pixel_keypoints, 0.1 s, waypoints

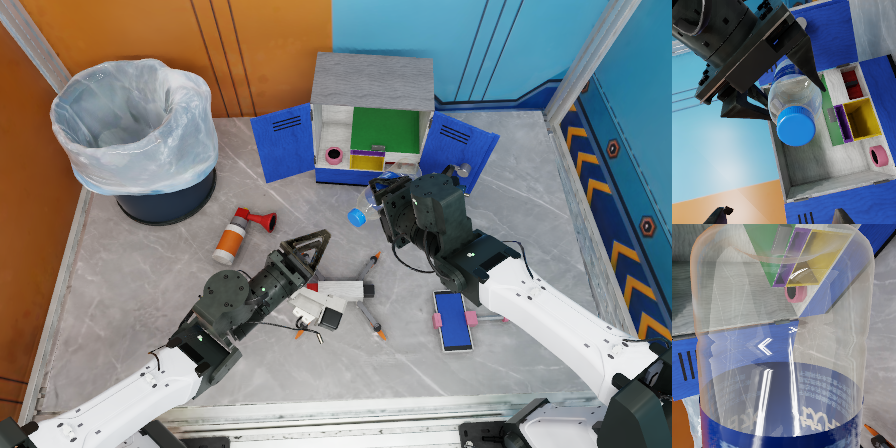R 76 -49 762, -46 -43 78, 29 76 59, 55. L -26 30 689, 68 -62 39, -22 34 91, 52. Camera 860, 0 -47 -88

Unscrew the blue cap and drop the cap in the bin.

R584498490540437501545461473 L429602503481536501489517508
